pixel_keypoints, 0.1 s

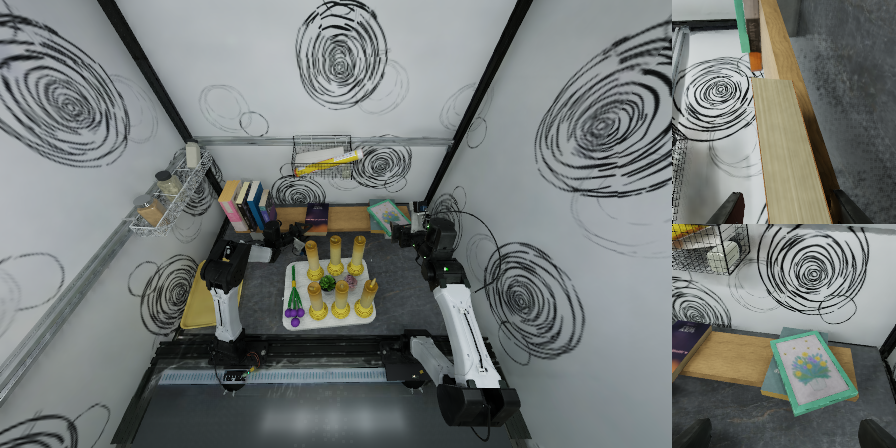R 234 -6 701, -17 -51 84, 98 -14 12, 90. L -123 30 964, 80 -31 50, -17 69 70, 53. Camera 885, 0 -63 -78

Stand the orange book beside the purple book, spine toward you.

R587528500552501499585494501 L450523501473513488473507519
